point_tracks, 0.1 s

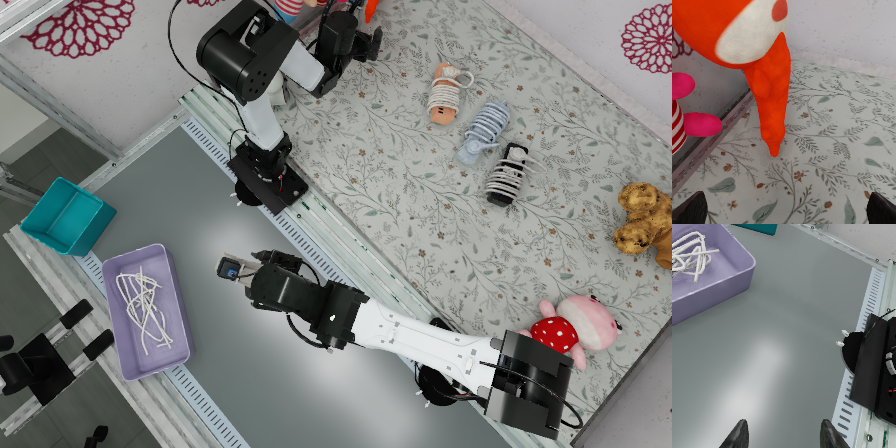R -156 80 711, -68 -25 69, 37 -93 3, 40. L 58 -476 901, 37 -76 52, 92 38 -9, 92. Camera 863, 0 -25 -97
0: (291.0, 289.7, 0.628)
1: (246.8, 281.4, 0.710)
2: (258.7, 251.4, 0.712)
10: (341.9, 50.8, 0.838)
11: (382.3, 32.3, 0.896)
12: (338.7, 16.6, 0.907)

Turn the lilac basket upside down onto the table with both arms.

0: (269.5, 308.9, 0.587)
1: (220.6, 304.6, 0.661)
2: (229.0, 271.3, 0.663)
10: (341.9, 50.8, 0.838)
11: (382.3, 32.3, 0.896)
12: (338.7, 16.6, 0.906)
